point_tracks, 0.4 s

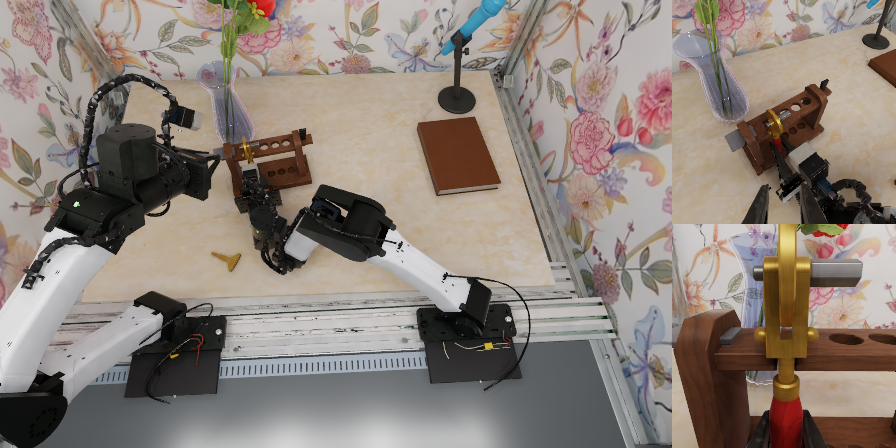R -197 -125 920, -24 -90 36, 97 -21 10, 19. L -231 -119 702, 34 -46 82, 93 32 -20, 22. Camera 829, -1 -47 -88
0: (262.0, 216.6, 0.876)
1: (245.7, 173.4, 0.918)
2: (261.7, 170.2, 0.922)
10: (163.0, 183.0, 0.603)
11: (219.4, 162.0, 0.697)
12: (199.6, 155.4, 0.706)

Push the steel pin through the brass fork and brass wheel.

0: (261.4, 214.6, 0.879)
1: (249.1, 170.8, 0.921)
2: (257.4, 169.1, 0.923)
10: (162.9, 182.9, 0.603)
11: (219.3, 162.0, 0.697)
12: (199.7, 155.5, 0.706)
